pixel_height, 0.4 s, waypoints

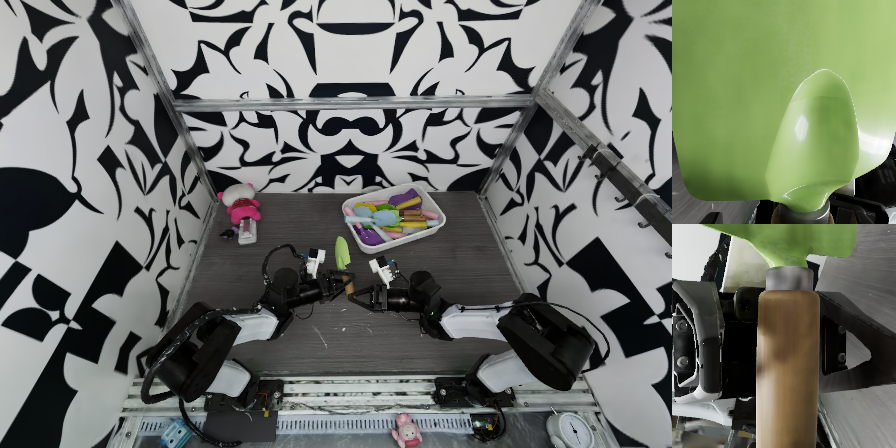R 46 720 323, -99 11 11, 14 94 30, 23. L 34 714 371, 94 8 34, 15 -97 -19, 60. Camera 884, 0 78 63, 100 0 0

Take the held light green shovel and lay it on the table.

R353298164500500500477 L349279174501500499499
